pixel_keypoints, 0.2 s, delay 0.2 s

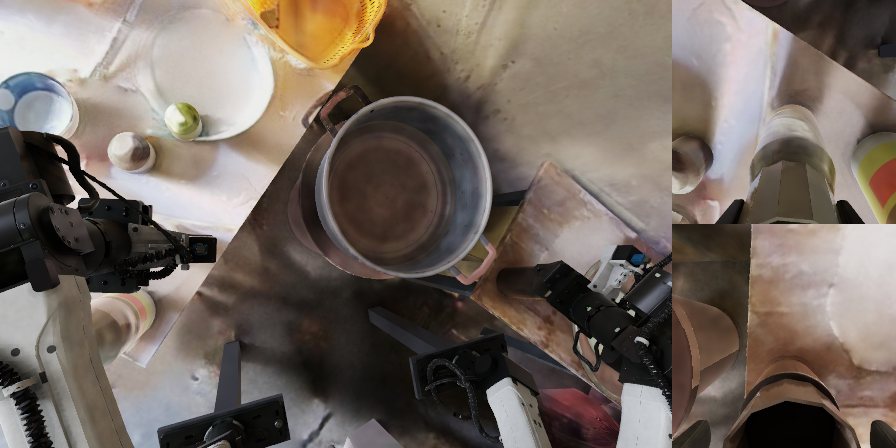R 398 106 694, 3 -27 96, 81 57 14, 84. L -252 25 504, -5 1 100, -4 100 -2, 47. Camera 714, 24 -3 -97

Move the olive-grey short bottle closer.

R761638500699565501739610500 L259525536314539528315514528
